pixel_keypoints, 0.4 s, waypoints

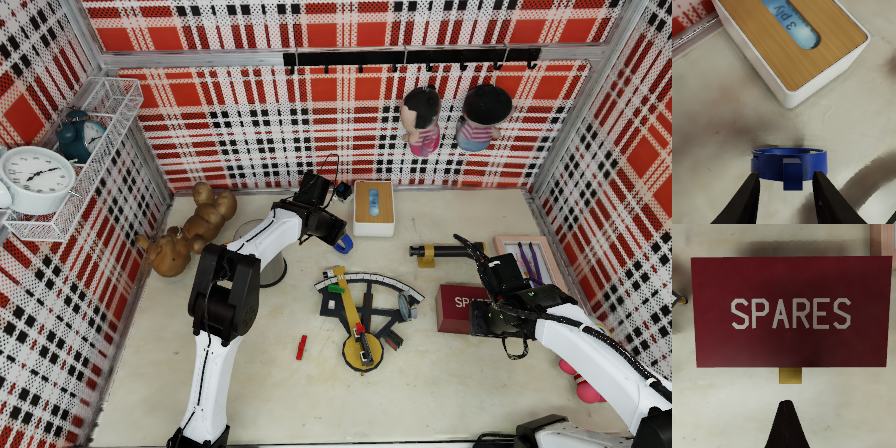R 319 215 844, 5 35 94, 99 7 -7, 0. L 0 15 1030, 39 15 91, 78 47 -41, 36. Camera 898, -1 -64 -77

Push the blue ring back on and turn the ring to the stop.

R669642497645652497654653497 L482498507512517504494500507
